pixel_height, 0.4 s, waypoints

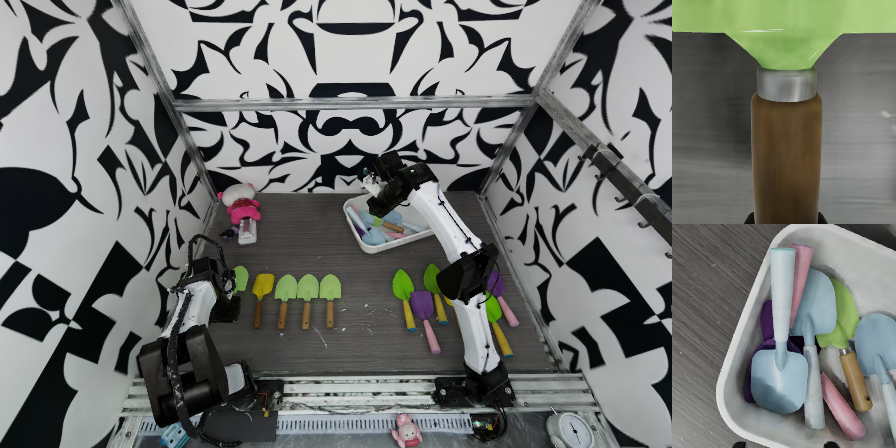R 127 669 599, -20 89 40, 76 -12 64, 36. L -324 835 315, -6 100 8, 100 6 0, 23. Camera 884, 0 78 63, 100 0 0

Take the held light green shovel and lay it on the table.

R371214161496502499501 L231323026496500498477
